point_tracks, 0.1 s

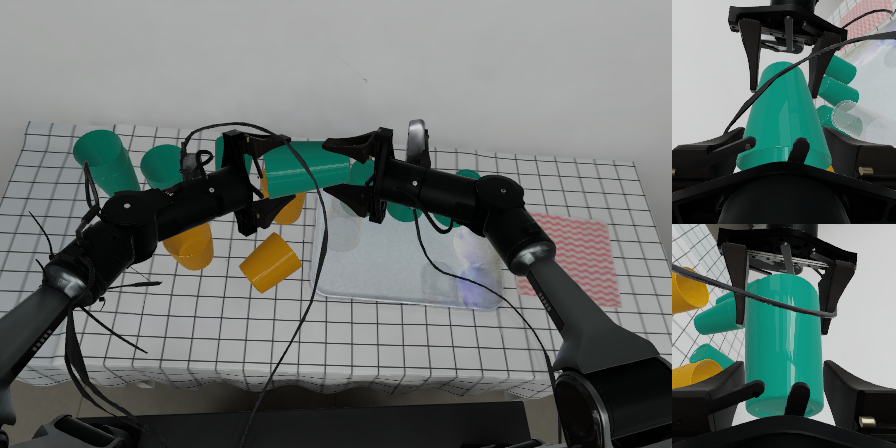R -3 -81 650, -92 -26 30, 0 -76 -65, 65. L -76 -77 646, 72 -37 59, 3 86 50, 78. Camera 838, 8 -45 -89
0: (415.8, 186.6, 0.614)
1: (333.8, 190.7, 0.677)
2: (333.9, 140.5, 0.622)
10: (207.0, 197.7, 0.575)
11: (284.9, 200.1, 0.671)
12: (278.8, 135.8, 0.622)

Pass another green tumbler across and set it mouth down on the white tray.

0: (414.8, 183.1, 0.617)
1: (334.0, 175.6, 0.669)
2: (334.0, 149.6, 0.641)
10: (206.8, 197.9, 0.575)
11: (283.7, 187.7, 0.660)
12: (280.1, 150.3, 0.631)
